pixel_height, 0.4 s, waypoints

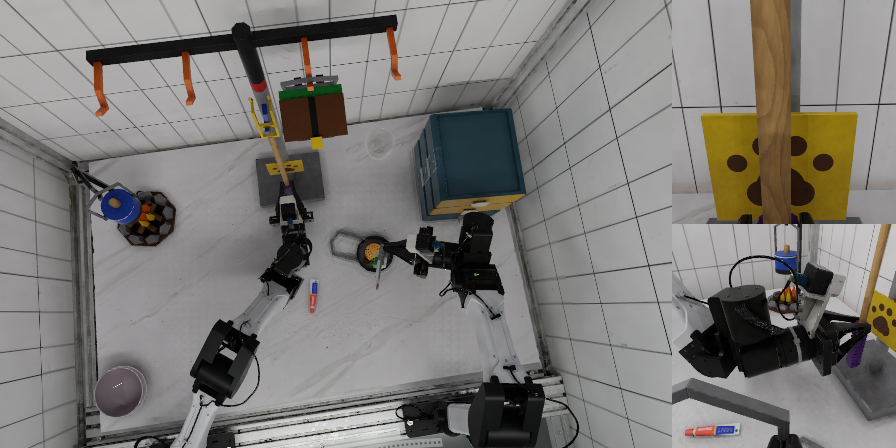R 112 941 132, -98 15 16, 17 2 99, 4. L -111 1029 290, -13 -9 99, 99 1 13, 20. Camera 1164, 0 98 19, 100 0 0

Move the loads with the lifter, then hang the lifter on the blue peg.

R387247223500500500496 L292217148499500501499
